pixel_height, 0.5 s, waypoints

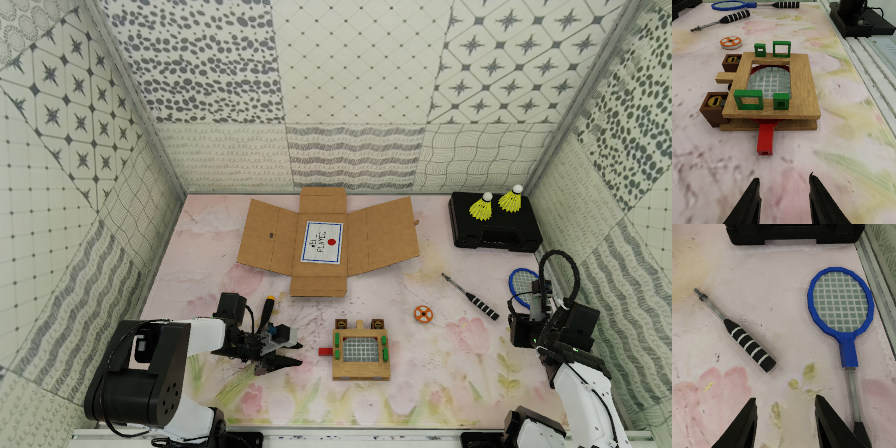R 429 787 361, 6 71 70, 100 1 -9, 41. L -93 828 295, 90 44 -1, 0 -1 -100, 34. Camera 882, 0 77 64, 100 0 0

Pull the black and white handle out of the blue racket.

R554330063522503497501 L298355054500500500500
